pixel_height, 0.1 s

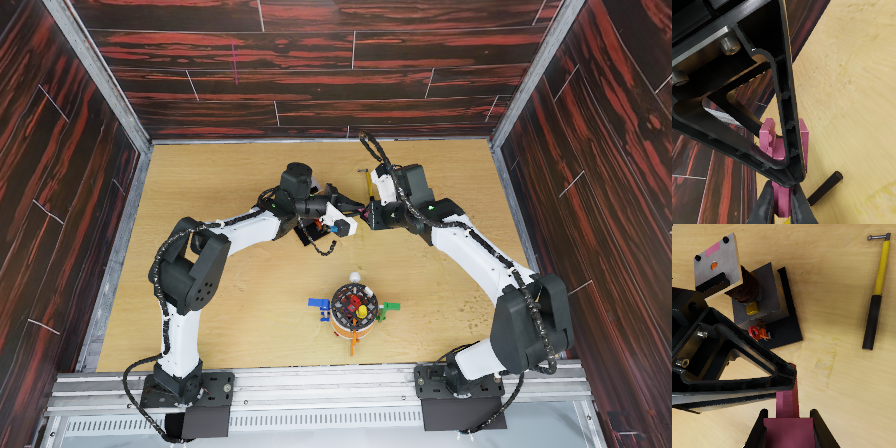R 89 767 472, -50 74 45, 86 39 33, 26. L 70 776 494, 95 28 12, -18 84 -51, 13. Camera 936, 1 86 50, 100 -1 0

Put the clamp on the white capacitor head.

R369214168501501498474 L359209160500500500487
